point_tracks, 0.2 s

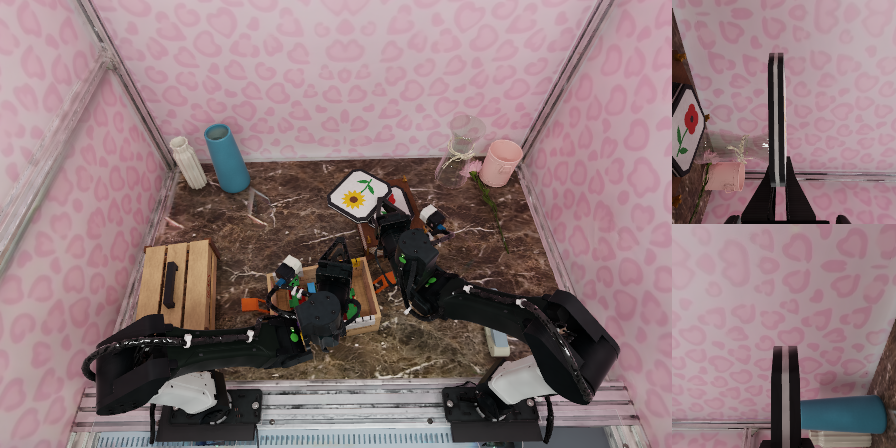R 102 -45 843, -22 -80 56, 3 57 82, 12. L 9 50 773, 17 -82 55, 0 -56 -83, 43. Camera 940, -2 -55 -83
0: (399.0, 249.1, 0.776)
1: (382.5, 199.4, 0.830)
2: (381.5, 208.2, 0.857)
10: (330.1, 303.8, 0.707)
11: (340.5, 240.5, 0.746)
12: (340.3, 256.2, 0.799)

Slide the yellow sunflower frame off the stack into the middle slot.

0: (399.0, 249.1, 0.776)
1: (382.3, 201.1, 0.835)
2: (381.7, 206.6, 0.852)
10: (336.4, 301.4, 0.719)
11: (344.7, 239.1, 0.760)
12: (345.3, 255.3, 0.812)
